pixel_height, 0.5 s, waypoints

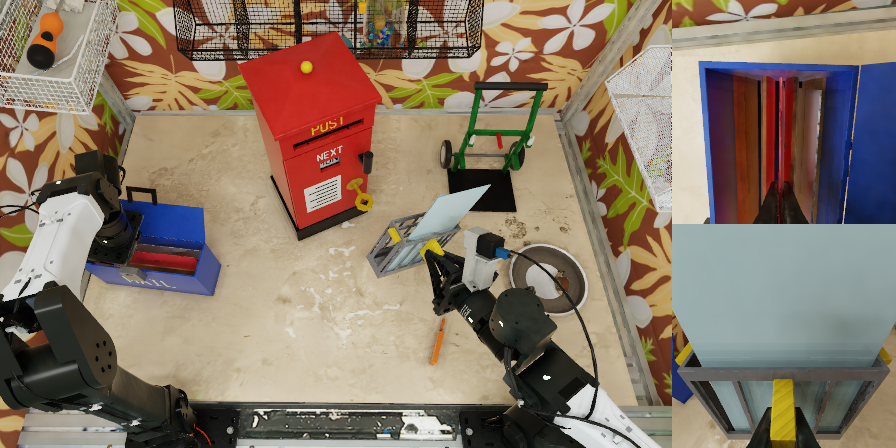R 153 647 266, -48 22 85, 85 34 39, 12. L -427 743 318, -27 96 3, 12 0 99, 3. Camera 855, -1 89 45, 100 2 0

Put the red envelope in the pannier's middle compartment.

R434255209500500500488 L125252112500500499515
